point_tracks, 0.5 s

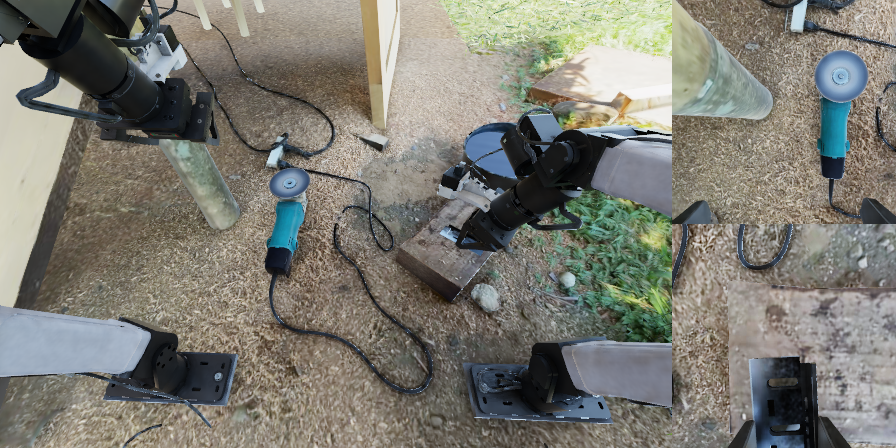R 248 24 538, -27 44 86, 67 -55 50, 37. L -230 -131 425, 4 16 99, 100 4 -5, 92. Camera 586, -2 -61 -79
0: (518.7, 205.6, 0.436)
1: (459.8, 245.5, 0.524)
2: (472.9, 228.4, 0.552)
10: (119.5, 85.0, 0.307)
11: (219.5, 137.5, 0.423)
12: (147.0, 135.9, 0.428)

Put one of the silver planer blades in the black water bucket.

0: (518.8, 204.7, 0.436)
1: (461.7, 242.8, 0.529)
2: (472.4, 228.8, 0.551)
